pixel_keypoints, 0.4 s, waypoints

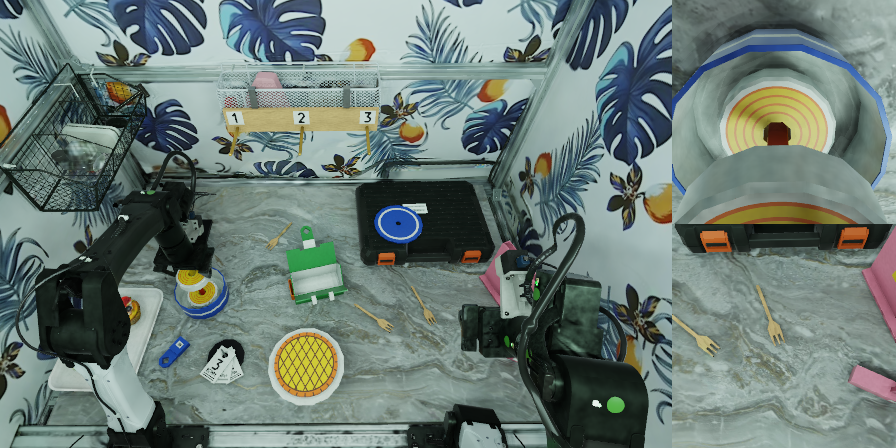R 252 149 609, -1 -3 100, 100 0 1, 94. L -343 116 904, 1 63 78, 100 2 -3, 77. Camera 898, 0 -63 -78

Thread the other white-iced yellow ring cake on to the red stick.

R695676501621639501691638501 L340529503376574503339573503
